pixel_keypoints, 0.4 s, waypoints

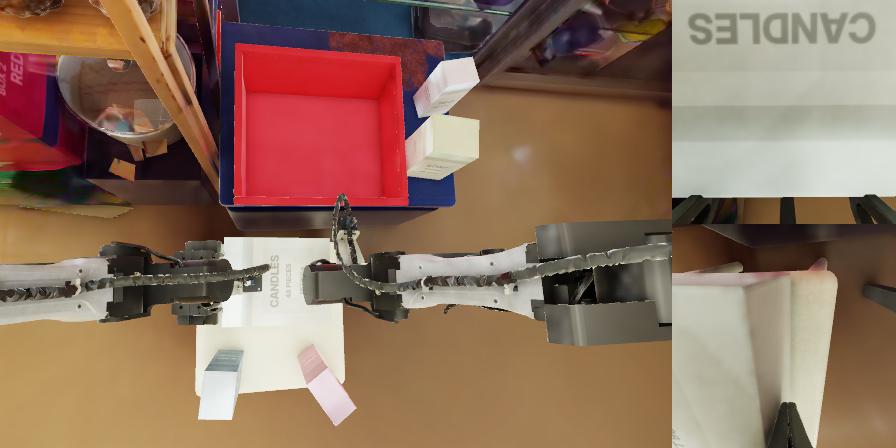R -6 111 710, -34 14 93, 94 4 34, 2. L -212 104 663, 18 14 97, 1 99 -14, 93. Camera 1257, 18 -14 -97

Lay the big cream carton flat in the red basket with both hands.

R527558338484563350491563352 L350557347401616367405509370
